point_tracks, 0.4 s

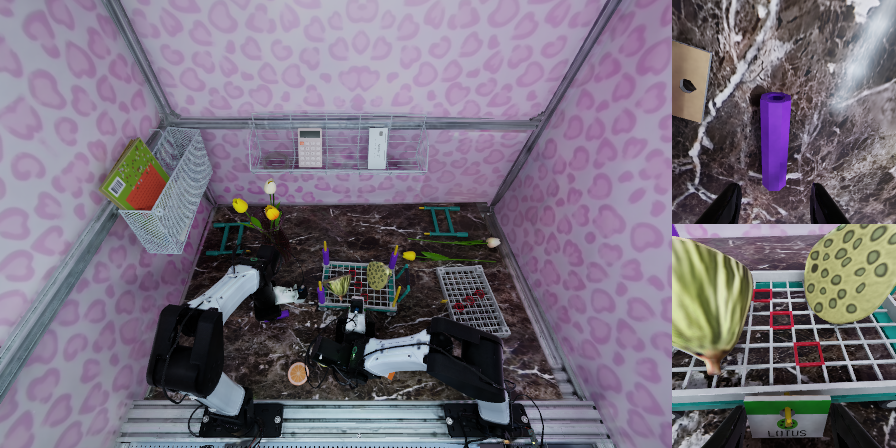R 62 262 850, 13 -45 88, 99 9 -11, 53. L -192 260 866, 1 63 77, 26 75 -61, 44. Camera 886, -1 -63 -77
0: (353.9, 347.3, 0.744)
1: (344.6, 312.0, 0.854)
2: (369.7, 315.0, 0.846)
10: (263.3, 293.3, 0.773)
11: (272.7, 321.5, 0.846)
12: (270.1, 301.7, 0.885)

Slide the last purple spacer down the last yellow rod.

0: (354.2, 349.0, 0.740)
1: (343.2, 313.2, 0.850)
2: (372.0, 316.6, 0.841)
10: (265.3, 296.0, 0.794)
11: (274.4, 322.7, 0.869)
12: (271.9, 303.0, 0.908)
